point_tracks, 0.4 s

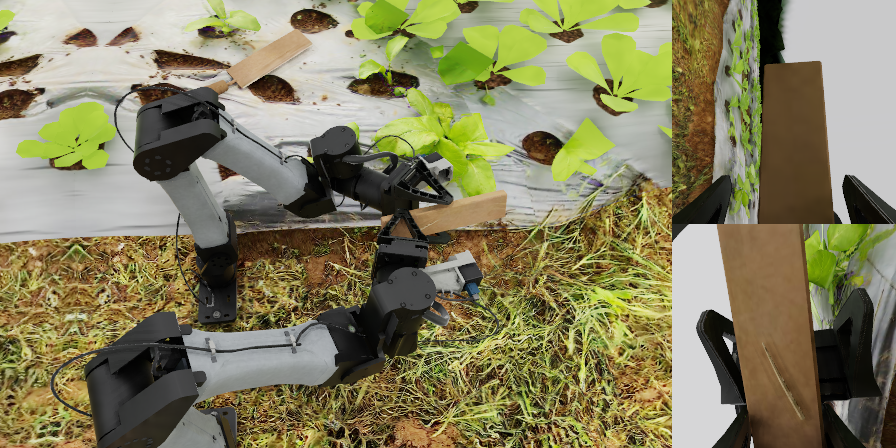R 93 4 798, 11 -77 63, -5 63 78, 50. L 158 -8 805, 79 38 -49, -11 -69 -71, 82. Camera 934, 0 -59 -81
0: (396.7, 296.6, 0.722)
1: (403.5, 211.3, 0.771)
2: (396.6, 241.1, 0.825)
10: (376.3, 190.2, 0.864)
11: (444.5, 193.2, 0.769)
12: (442.2, 241.6, 0.842)

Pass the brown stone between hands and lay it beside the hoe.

0: (395.3, 295.0, 0.713)
1: (400.0, 217.2, 0.776)
2: (398.0, 229.6, 0.798)
10: (379.2, 188.1, 0.861)
11: (447.7, 190.2, 0.766)
12: (445.6, 239.5, 0.838)
